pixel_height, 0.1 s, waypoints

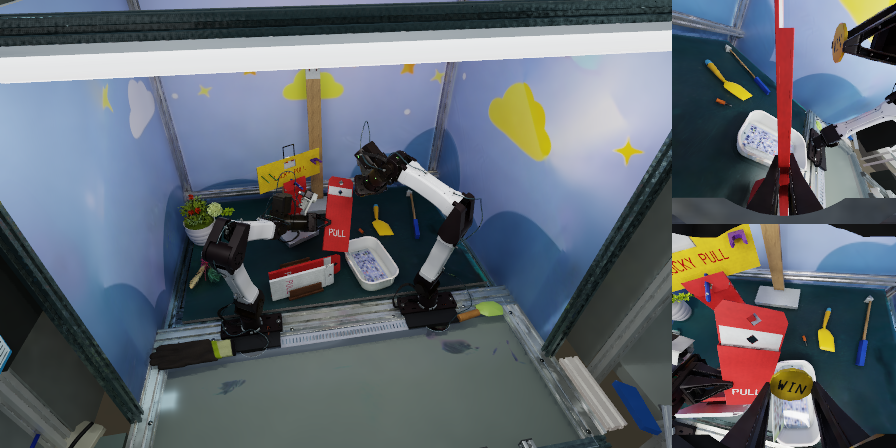R 94 722 1098, -25 73 63, 95 6 31, 44. L -31 834 1054, 92 25 30, 39 -60 -70, 9. Camera 1051, 0 62 78, 100 0 0

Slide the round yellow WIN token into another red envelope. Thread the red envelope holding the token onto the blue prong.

R354182363513502512456 L332218239510494480491
